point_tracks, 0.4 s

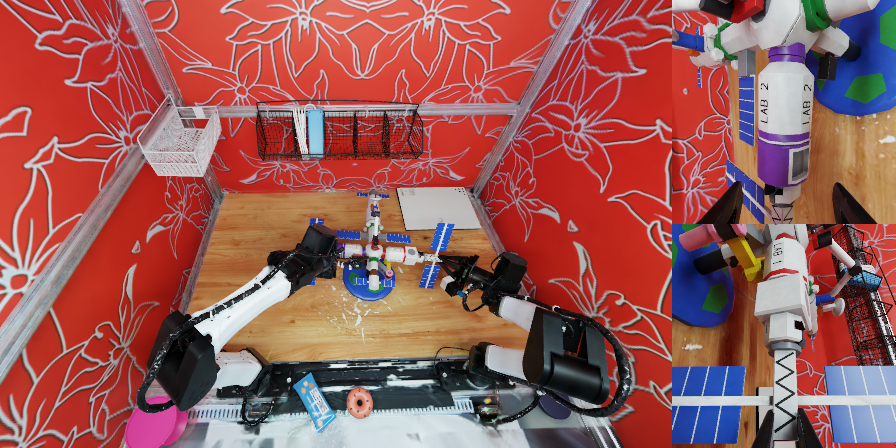R 329 112 841, -74 -39 55, 6 -85 -53, 16. L -10 89 807, 32 -6 94, -4 100 8, 61. Camera 863, 1 -64 -77
0: (482.2, 279.6, 0.775)
1: (440.5, 264.6, 0.850)
2: (443.6, 255.7, 0.831)
10: (316.7, 261.6, 0.694)
11: (332.1, 267.3, 0.810)
12: (333.0, 240.3, 0.804)

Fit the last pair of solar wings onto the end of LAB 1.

0: (483.4, 274.8, 0.768)
1: (441.1, 262.6, 0.844)
2: (442.4, 256.8, 0.837)
10: (316.7, 261.7, 0.694)
11: (332.1, 267.4, 0.810)
12: (333.0, 240.1, 0.804)
